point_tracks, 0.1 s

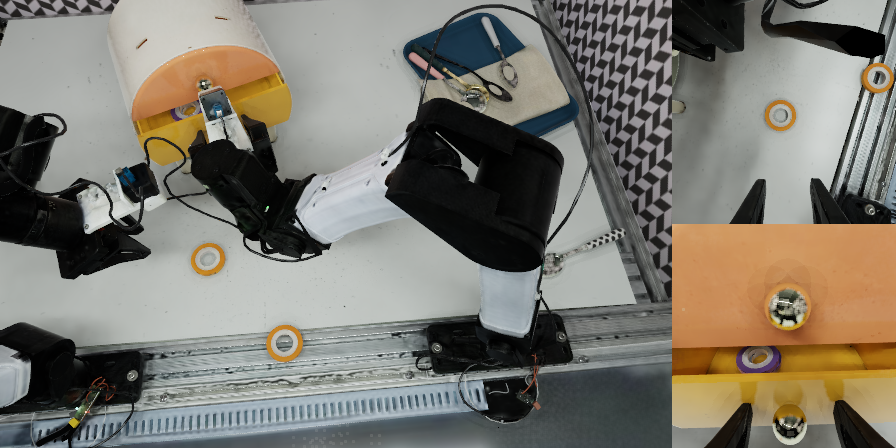R -165 -137 692, -38 -69 61, 92 -36 16, 62. L -258 22 607, 46 20 87, 40 82 -40, 31. Camera 713, -1 -42 -91
0: (245.0, 183.1, 0.618)
1: (196.7, 140.2, 0.685)
2: (250.3, 121.8, 0.699)
10: (43.5, 222.0, 0.503)
11: (140.8, 257.6, 0.597)
12: (131.6, 224.5, 0.618)

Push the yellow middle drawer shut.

0: (241.0, 175.1, 0.632)
1: (194.0, 134.7, 0.700)
2: (245.8, 116.0, 0.712)
10: (55.8, 245.5, 0.507)
11: (150.1, 277.6, 0.601)
12: (141.0, 244.0, 0.622)
